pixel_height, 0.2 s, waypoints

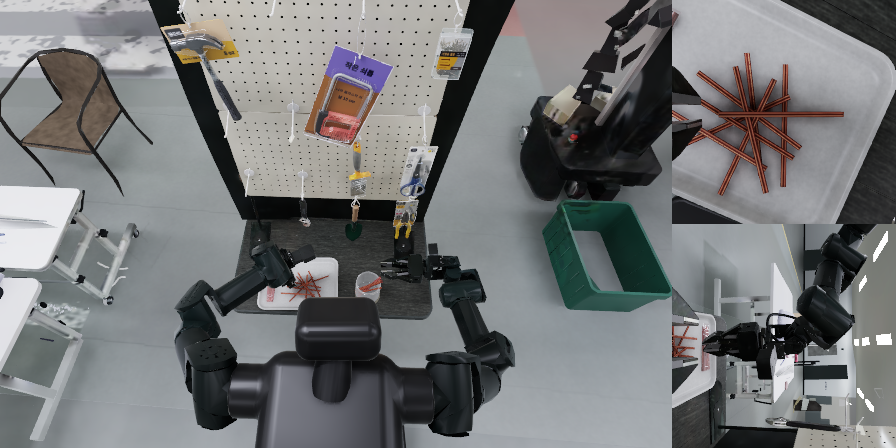R 140 1167 611, -99 9 5, 5 0 100, 24. L -188 1324 638, 14 99 7, 41 0 -91, 14. Camera 1394, -2 83 56, 100 2 0

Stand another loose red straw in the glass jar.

R385269227500500500499 L294283064502500497499
